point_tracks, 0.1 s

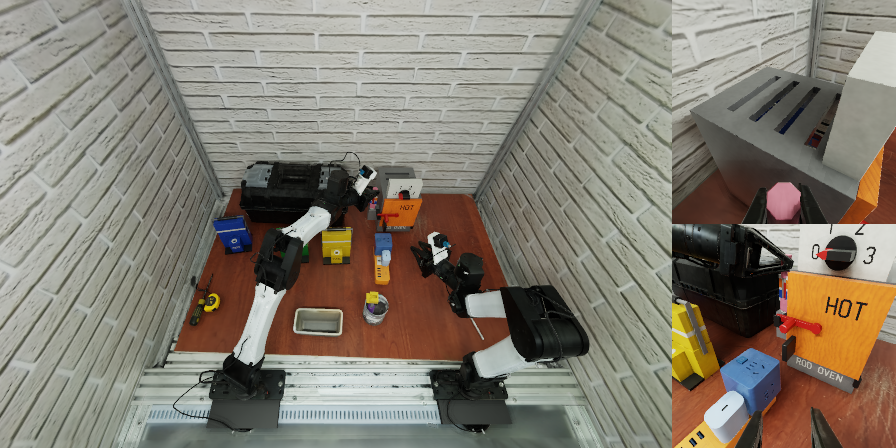R 268 76 885, -53 -56 63, 84 -43 33, 29. L 136 -117 969, 82 -26 51, 53 67 -52, 18. Camera 885, 1 -62 -78
0: (446.7, 272.0, 0.809)
1: (412.1, 250.7, 0.877)
2: (423.4, 243.8, 0.893)
10: (347.3, 198.2, 0.907)
11: (377.3, 194.5, 0.959)
12: (370.9, 188.1, 0.979)

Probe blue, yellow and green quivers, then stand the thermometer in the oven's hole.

0: (446.8, 272.0, 0.809)
1: (412.1, 250.7, 0.877)
2: (423.4, 243.8, 0.893)
10: (347.5, 198.4, 0.909)
11: (378.6, 196.3, 0.957)
12: (369.8, 187.5, 0.985)
